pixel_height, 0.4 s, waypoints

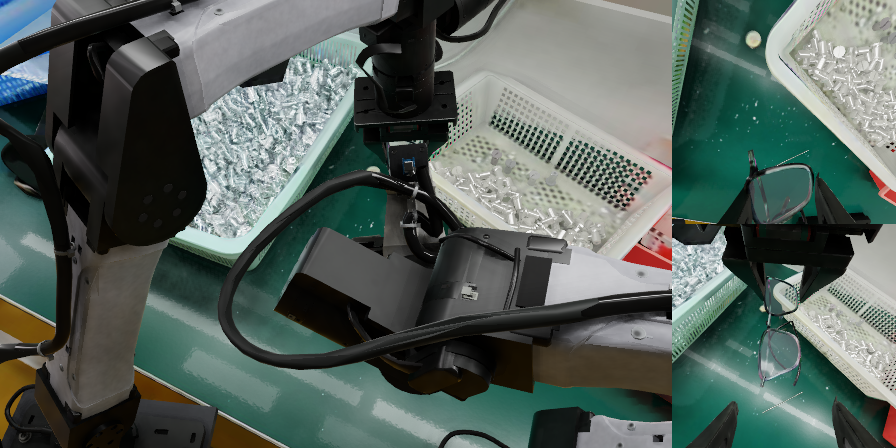R 75 434 285, 12 54 83, 98 -17 -3, 65. L 76 445 415, 12 99 9, 99 -12 -3, 40. Camera 611, 0 82 58, 100 0 0

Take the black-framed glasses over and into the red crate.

R409235182500501500501 L405152168501500500496
